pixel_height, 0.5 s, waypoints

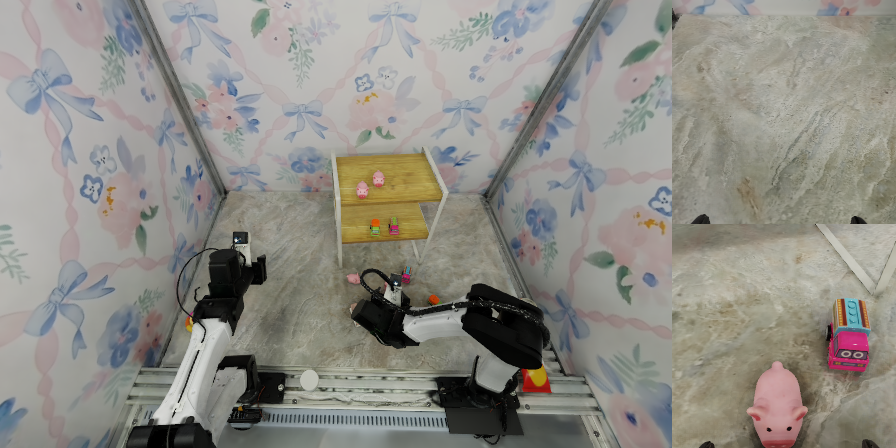R 167 823 387, 21 47 86, 97 -2 -23, 67. L -246 690 434, 2 50 87, 100 0 -2, 62. Camera 869, 0 78 63, 100 1 0

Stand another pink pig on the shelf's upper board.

R389289016501497503499 L253258181500500500501
